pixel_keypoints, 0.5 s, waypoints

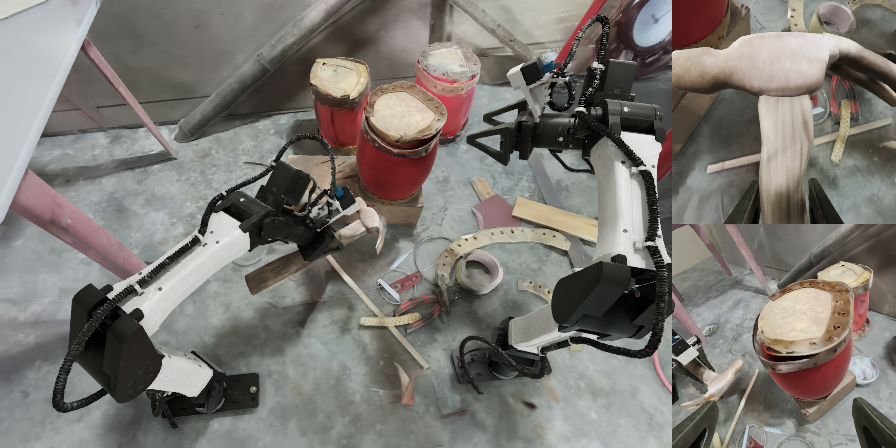R 265 -174 677, -81 -19 55, 55 -56 62, 93. L 0 35 765, 65 25 72, 40 69 -60, 33. Camera 862, -3 -53 -85

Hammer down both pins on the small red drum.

R719361506634377502654339508 L460531591491581581492569555
